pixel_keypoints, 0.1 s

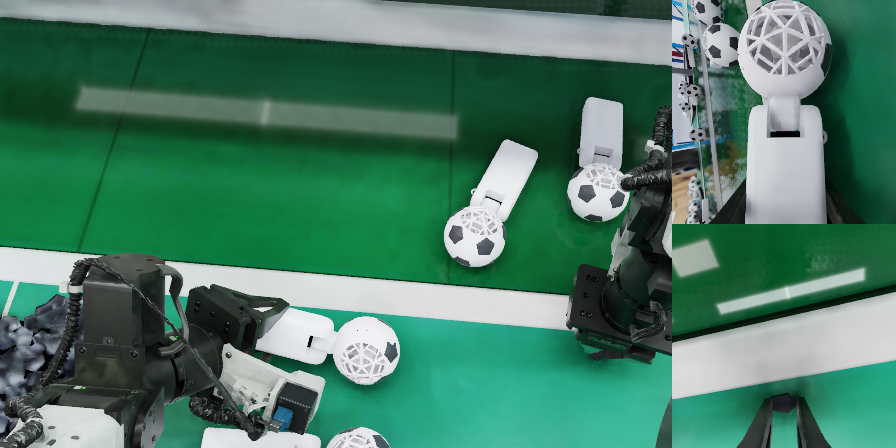R 266 122 740, 0 53 85, 95 27 -17, 17. L -62 100 714, 61 -15 78, -24 90 36, 44. Camera 709, 0 -52 -85

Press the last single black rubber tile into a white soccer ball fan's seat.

R816573452760659455781668459 L341710500435667489439642511
